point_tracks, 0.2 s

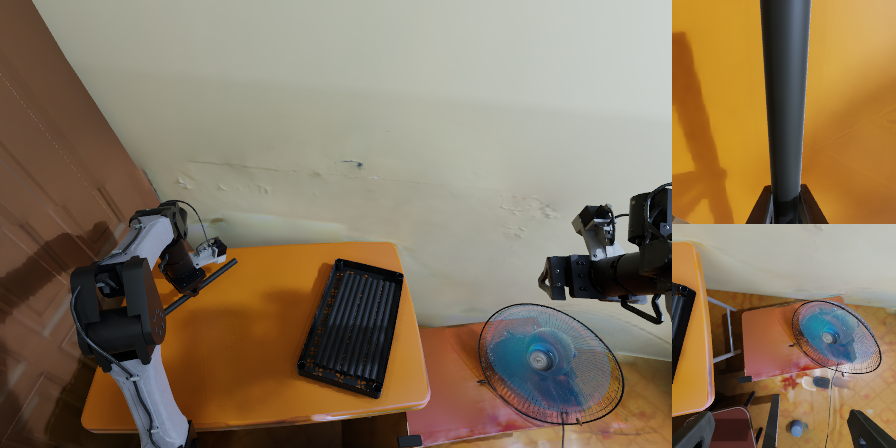R 408 101 607, 3 24 97, 100 4 -5, 92. L -357 164 869, -1 68 73, 75 49 -45, 16. Camera 819, 0 -69 -73
0: (624.7, 275.6, 0.490)
1: (538.6, 280.8, 0.609)
2: (605.0, 284.1, 0.604)
10: (177.0, 260.8, 0.781)
11: (196.5, 294.4, 0.861)
12: (188.2, 286.0, 0.877)

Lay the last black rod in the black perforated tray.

0: (624.8, 275.6, 0.490)
1: (538.6, 280.9, 0.609)
2: (605.1, 284.2, 0.604)
10: (191.0, 257.9, 0.769)
11: (208.2, 290.3, 0.852)
12: (203.1, 285.9, 0.861)
